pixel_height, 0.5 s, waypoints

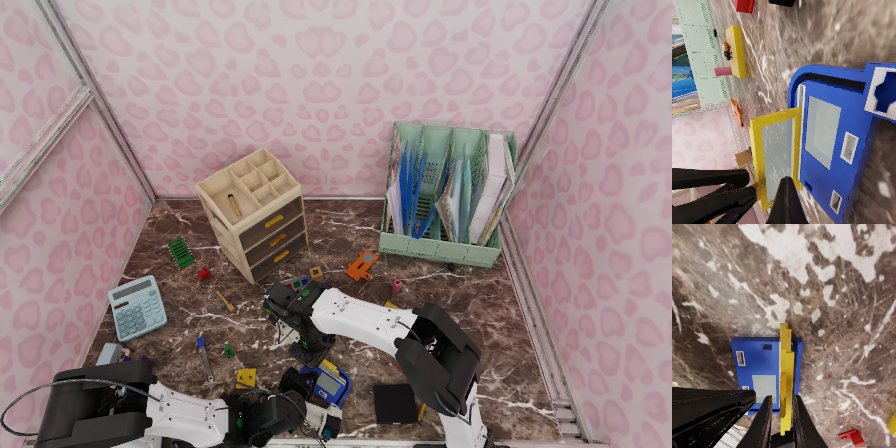R -54 836 304, -1 100 0, 56 0 83, 19. L -61 861 262, 49 55 68, -32 84 -45, 0. Camera 912, -1 77 63, 100 1 0

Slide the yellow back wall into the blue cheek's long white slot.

R316354070500501500497 L313377051
